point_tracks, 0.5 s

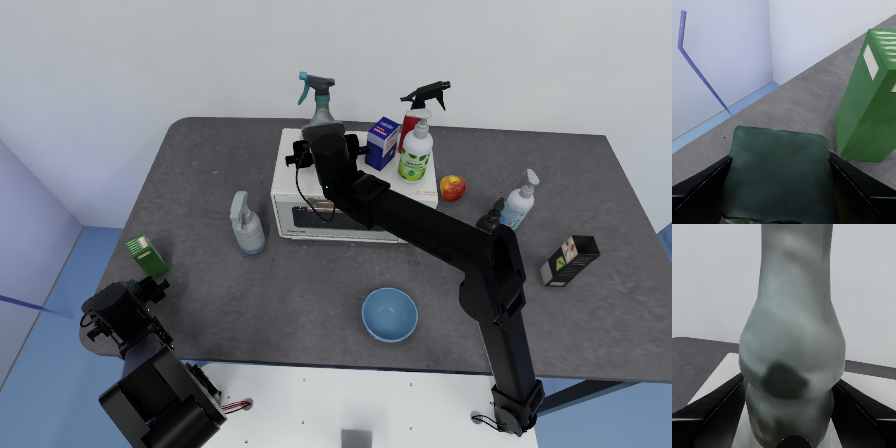R -29 -189 836, -17 -66 73, 98 -15 10, 54. L -463 155 844, -59 -25 77, 74 -56 38, 58. Camera 845, 1 -56 -83
0: (331.8, 167.7, 0.749)
1: (305.7, 138.9, 0.832)
2: (339.5, 134.7, 0.840)
10: (134.7, 318.7, 0.751)
11: (141.1, 283.8, 0.859)
12: (107.4, 306.0, 0.829)

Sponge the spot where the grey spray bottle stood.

0: (329.7, 174.5, 0.781)
1: (315.4, 144.5, 0.866)
2: (330.2, 143.0, 0.869)
10: (132.3, 323.3, 0.779)
11: (126.9, 296.0, 0.876)
12: (111.1, 307.9, 0.860)
